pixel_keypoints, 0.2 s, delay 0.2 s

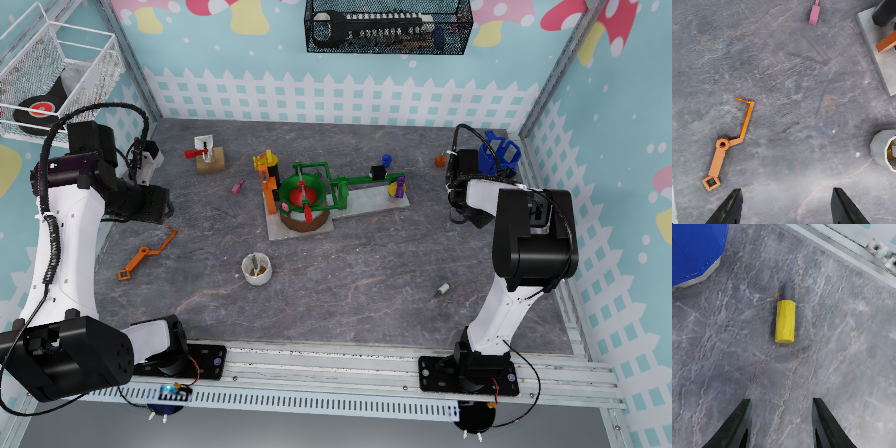R 371 -33 982, 54 14 83, 54 69 -47, 37. L -359 -31 771, 5 13 99, 99 14 -7, 53. Camera 845, 1 -56 -83

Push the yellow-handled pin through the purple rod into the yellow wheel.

R637462506645464500658484503 L284459486341478487304469490
